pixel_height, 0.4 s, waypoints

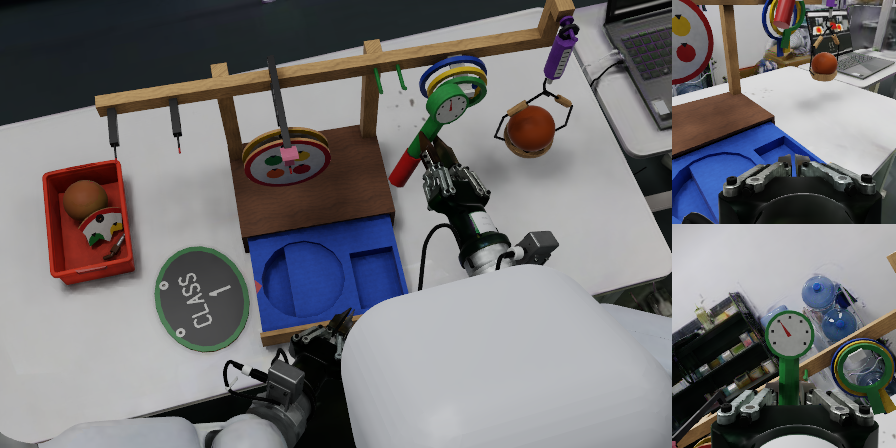R 128 982 609, -34 2 94, 79 55 27, 22. L 21 1172 424, 43 43 79, 88 -4 -46, 5. Camera 1314, 0 90 44, 100 0 0

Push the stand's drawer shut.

R418118338517509477478 L347340096502490502495
